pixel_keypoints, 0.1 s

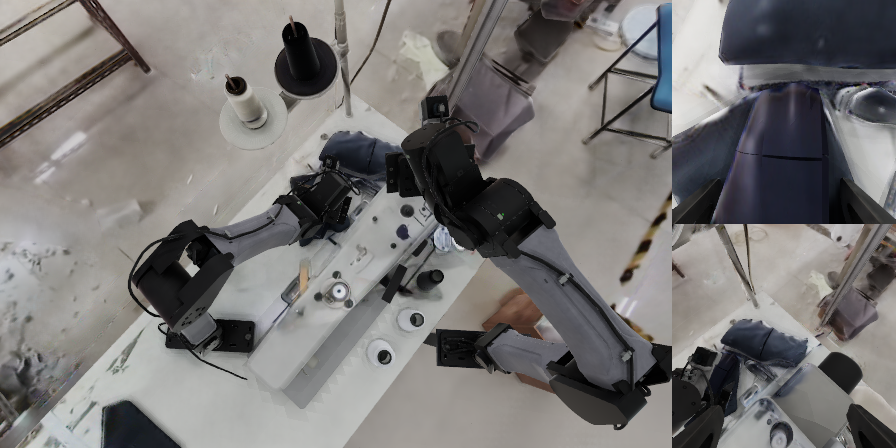R 144 -117 630, -4 -50 86, 100 -10 -1, 89. L -29 -66 913, 12 -28 95, 96 28 -4, 87. Camera 890, -2 -25 -97

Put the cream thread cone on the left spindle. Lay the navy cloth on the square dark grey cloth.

R603442500550403500616394500 L483482500513474500468458502
